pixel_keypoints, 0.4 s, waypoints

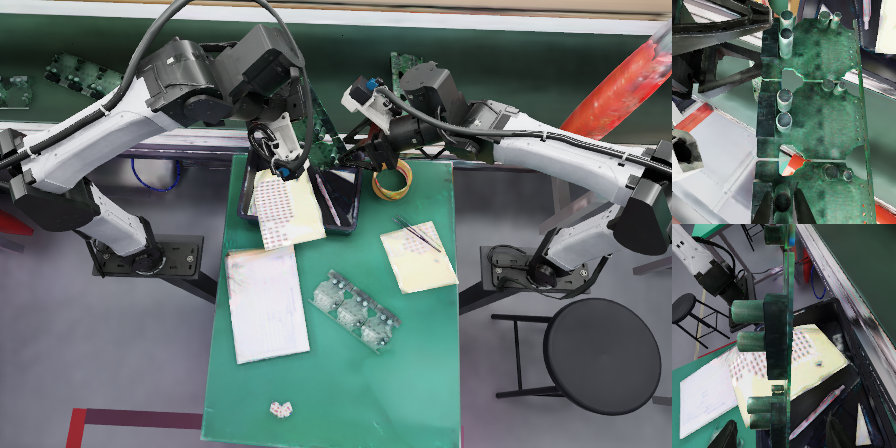R 21 -132 817, -86 15 49, 23 -74 63, 50. L -55 -189 741, 44 -15 89, -87 18 46, 10. Camera 962, 0 -29 -96

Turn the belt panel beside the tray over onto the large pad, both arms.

R575364500508402508515376493 L422315500461329497471322503
